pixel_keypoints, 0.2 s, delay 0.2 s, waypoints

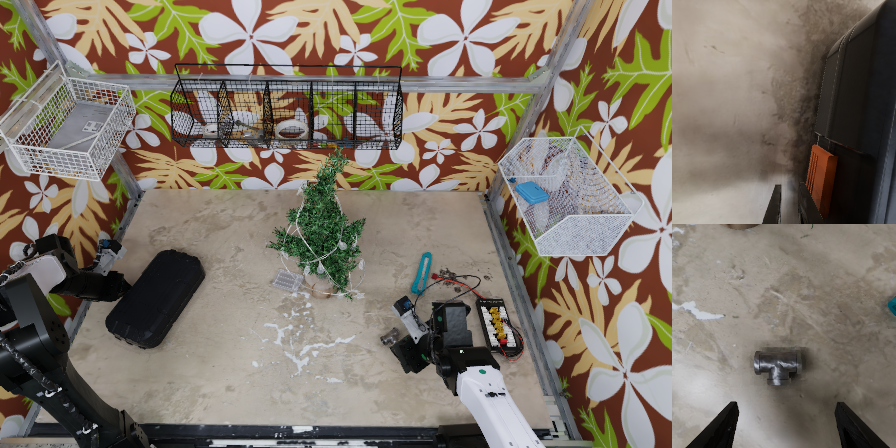R 160 266 847, -32 13 94, 83 -43 35, 71. L -534 167 945, 22 27 94, 97 4 -24, 9. Camera 877, 0 -64 -77

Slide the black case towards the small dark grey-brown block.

R600687496554688495582658495 L252595488296605488290603487
